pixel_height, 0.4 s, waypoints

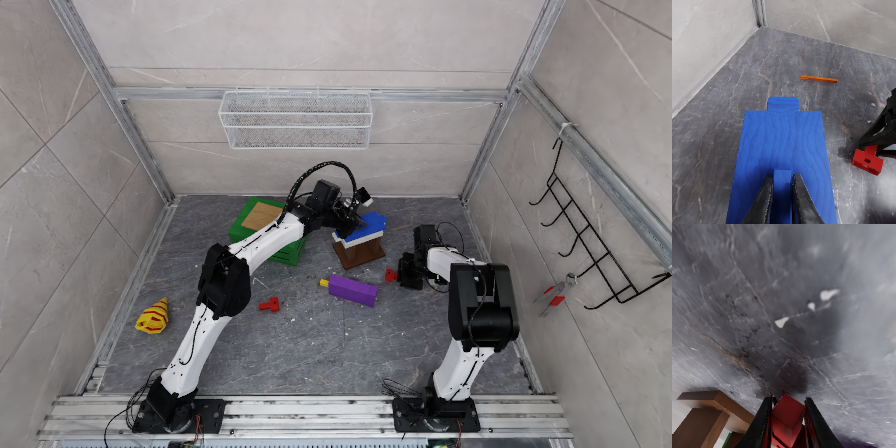R 214 854 512, -22 92 31, -16 28 -95, 20. L 86 727 625, 75 57 33, 40 0 -92, 12. Camera 877, 1 76 65, 100 -1 0

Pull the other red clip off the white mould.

R401278019500500498487 L361223150500500500494
